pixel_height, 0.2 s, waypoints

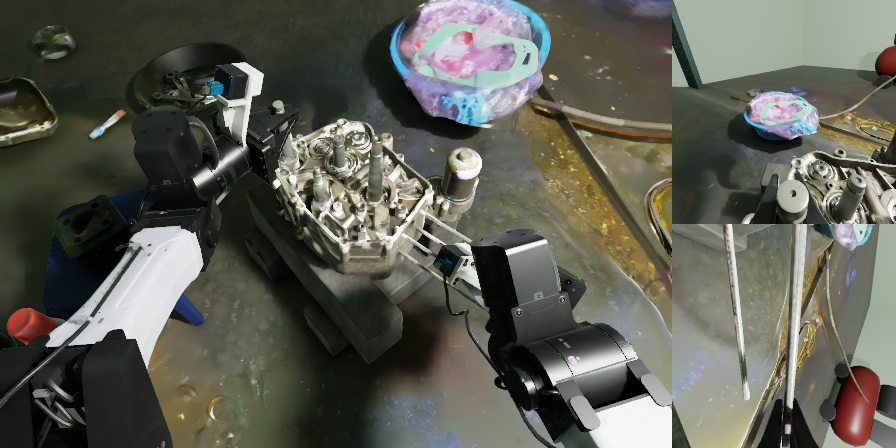R 211 516 269, 42 62 66, 41 -78 47, 7. L -97 407 484, 67 3 74, 74 6 -67, 13. Camera 738, -6 81 59, 100 8 0

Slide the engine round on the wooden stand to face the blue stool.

R525302201487491504493 L296103346502474498488
